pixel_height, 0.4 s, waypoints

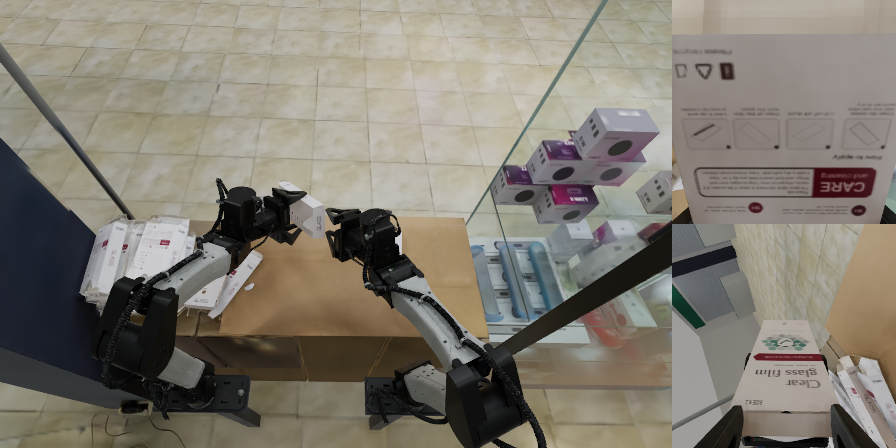R 4 725 467, -57 39 72, 0 88 -47, 57. L -68 754 523, 73 34 60, 1 -87 49, 81. Camera 943, 2 84 54, 100 -2 0

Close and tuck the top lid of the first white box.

R338229229497486506500 L302210189500500500498
